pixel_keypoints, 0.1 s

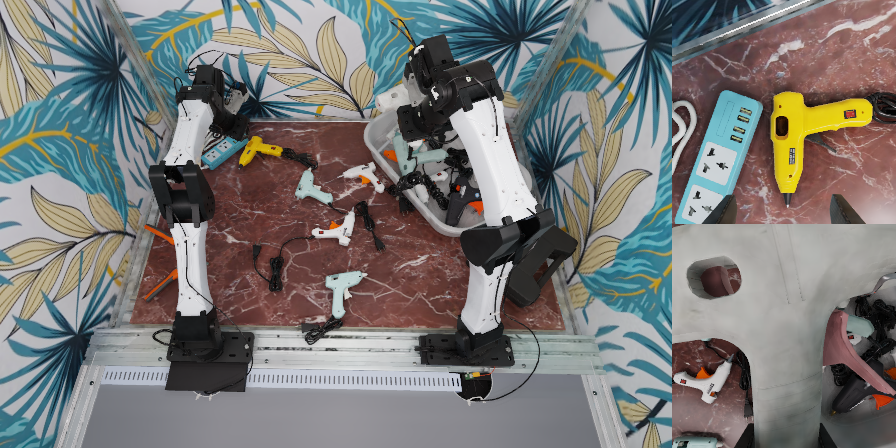R 166 -201 793, -9 2 100, 97 -22 9, 32. L -284 -269 1070, 15 5 99, 93 34 -15, 52. Camera 928, -2 -49 -87

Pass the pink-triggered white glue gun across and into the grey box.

R596333499571362501580359497 L384350513412380510393370511
